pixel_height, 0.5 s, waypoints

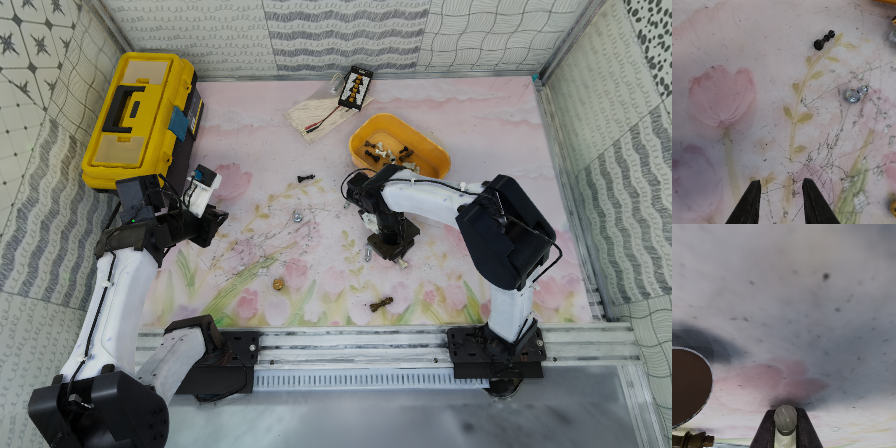R 130 821 236, 21 94 -29, 81 0 59, 12. L -265 707 299, 32 77 55, 87 -1 -49, 27. Camera 838, -1 93 36, 100 2 0

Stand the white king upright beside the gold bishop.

R390249068510498512488 L217213130500500500501
